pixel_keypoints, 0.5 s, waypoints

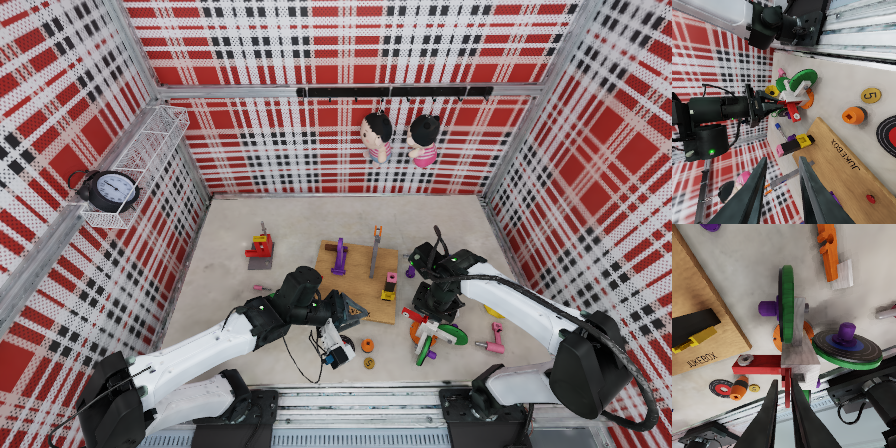R 245 243 791, -1 63 77, 86 40 -32, 15. L 53 220 697, 87 23 43, -46 67 58, 35. Camera 880, 0 -64 -77

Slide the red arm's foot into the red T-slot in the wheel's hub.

R607596461587623467602635464 L476631500517647497527632503
